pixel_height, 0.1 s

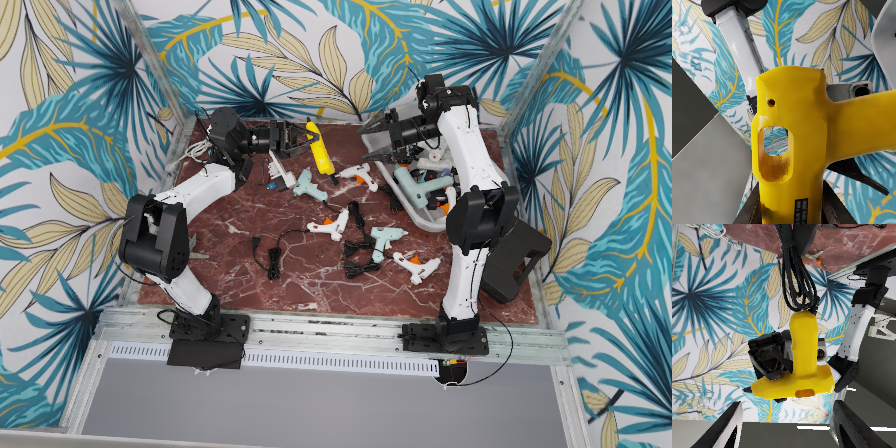R 63 623 549, -95 31 -9, 16 23 -96, 63. L -47 591 535, 100 -8 -5, 9 88 46, 34. Camera 951, 0 88 48, 100 0 0

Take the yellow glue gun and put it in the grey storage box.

R364145325501500500499 L314137368502499499466
